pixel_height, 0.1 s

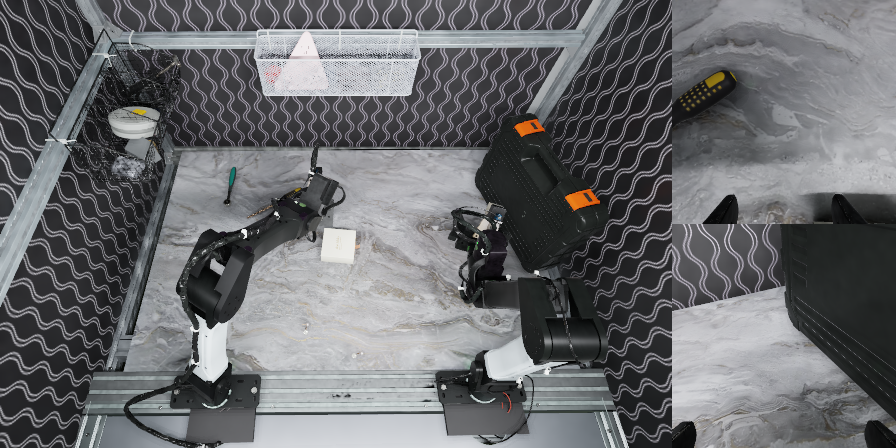R 380 839 505, 24 30 92, 96 9 -27, 93. L -51 855 560, 3 77 63, 100 1 -7, 55. Camera 947, 0 86 51, 100 0 0

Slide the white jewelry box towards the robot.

L330212074477502502499
